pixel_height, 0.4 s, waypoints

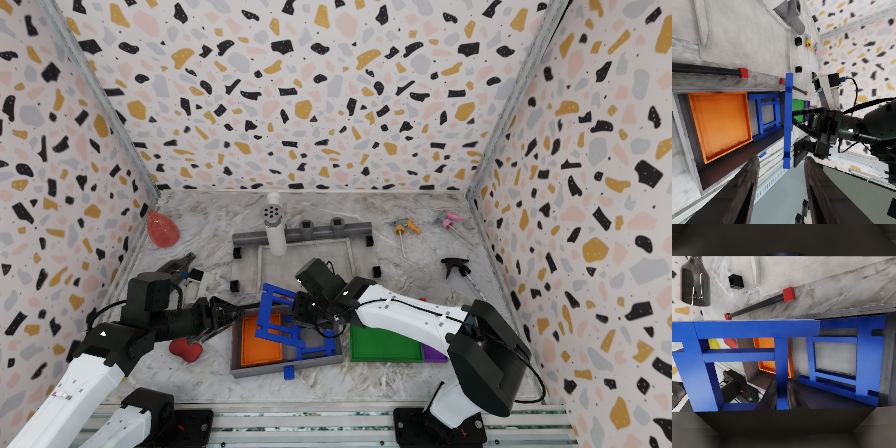R -83 760 340, -55 82 16, 83 56 -1, 12. L -212 689 310, 75 55 38, 58 -81 3, 44. Camera 873, 1 77 64, 100 -1 0

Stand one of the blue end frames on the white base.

R297318114500500500488 L241313184505495500499
